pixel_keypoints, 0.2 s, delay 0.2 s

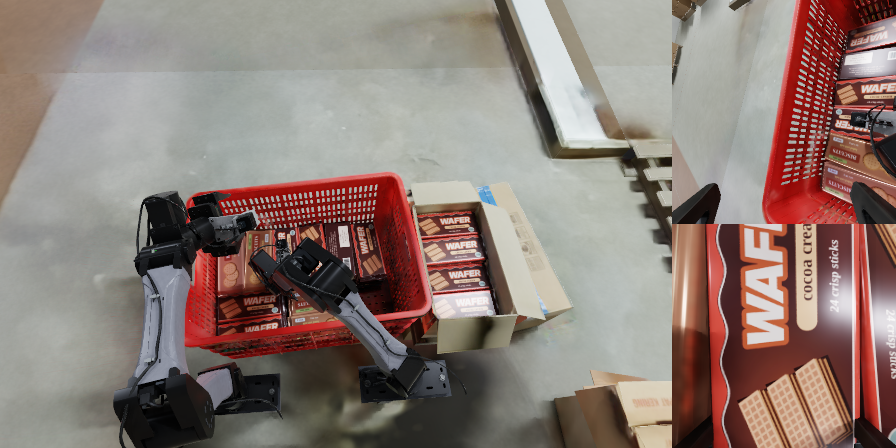R -151 161 1192, -3 3 100, 99 -11 3, 80. L -233 -17 862, 40 -34 85, 26 93 25, 91. Camera 1294, -1 -47 -88

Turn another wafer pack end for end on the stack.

R447580468435574470465570473 L360517500407524501389452499
